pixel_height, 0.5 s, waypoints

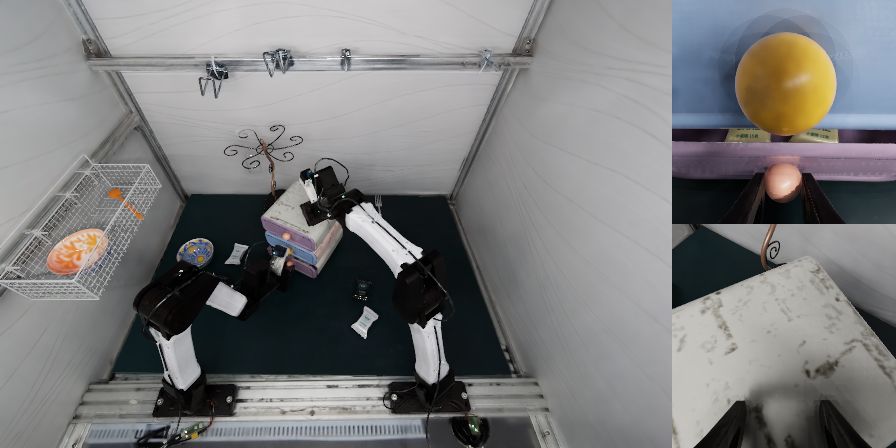R -69 653 591, -40 71 58, 83 0 56, 56. L -160 851 508, 41 47 78, 88 0 -47, 24. Camera 892, 0 77 63, 100 0 0

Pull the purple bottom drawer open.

R314213231496500497500 L275288031485500508494
